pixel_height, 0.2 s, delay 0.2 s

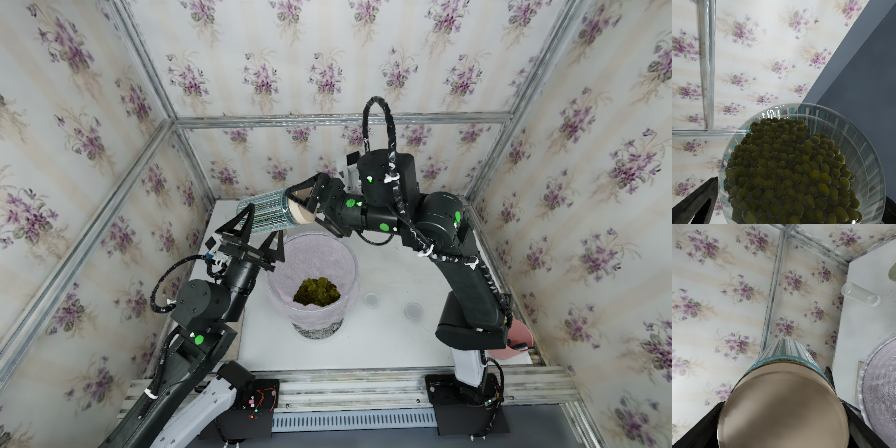R -58 368 358, -84 31 44, 42 89 18, 75. L -143 417 358, 32 -36 87, -38 -90 -23, 92. Camera 878, 0 77 64, 100 0 0

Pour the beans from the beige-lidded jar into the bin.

R305204510500500500484 L268212475502501496501
